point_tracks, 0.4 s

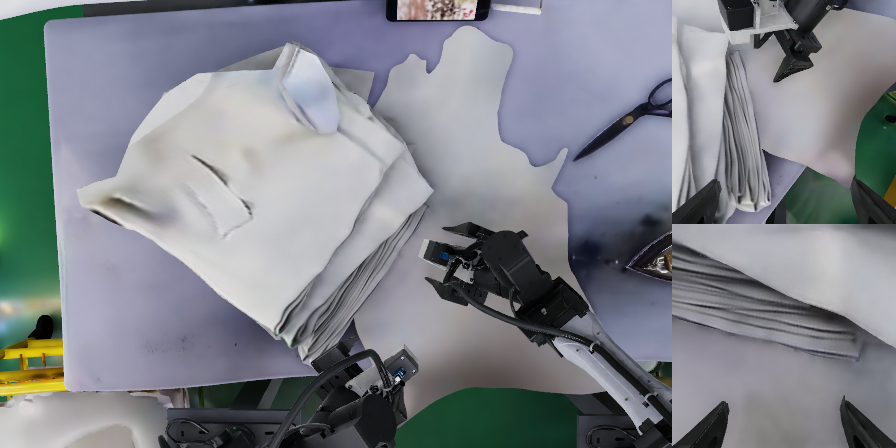R 170 51 1179, -62 -23 75, 34 -94 -1, 80. L 53 201 1023, 42 -38 82, 67 75 0, 91. Camera 1219, -4 3 -100
0: (499.9, 276.8, 1.089)
1: (430.8, 284.7, 1.180)
2: (451.7, 226.5, 1.179)
10: (337.8, 418.5, 0.925)
11: (400.2, 396.6, 1.024)
12: (347.6, 337.7, 1.023)

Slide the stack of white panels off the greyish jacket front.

0: (449.7, 320.1, 1.092)
1: (382.8, 309.5, 1.181)
2: (416.2, 257.4, 1.177)
10: (257.9, 438.7, 0.857)
11: (333.3, 407.7, 0.955)
12: (270.5, 349.7, 0.956)
